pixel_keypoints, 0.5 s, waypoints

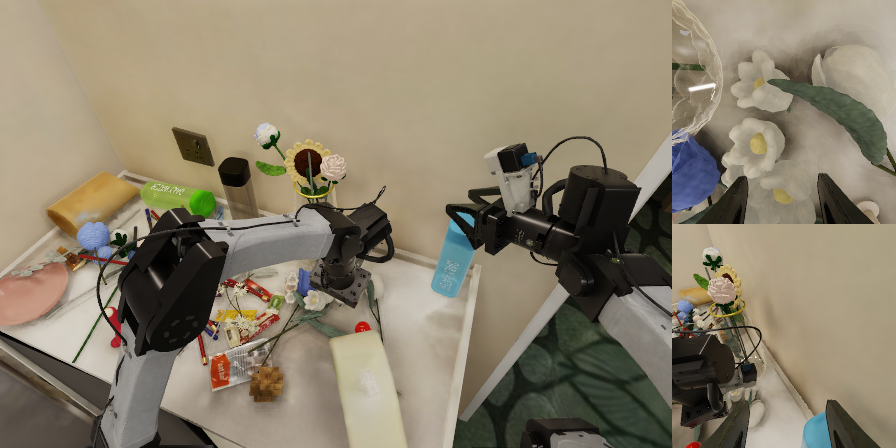R 205 -34 605, -59 -37 72, 79 -44 43, 55. L 10 141 773, 4 53 85, 87 40 -29, 52. Camera 704, 0 -68 -73

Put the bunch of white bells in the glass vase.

R700512501611484499643454502 L503567501520615501491593499
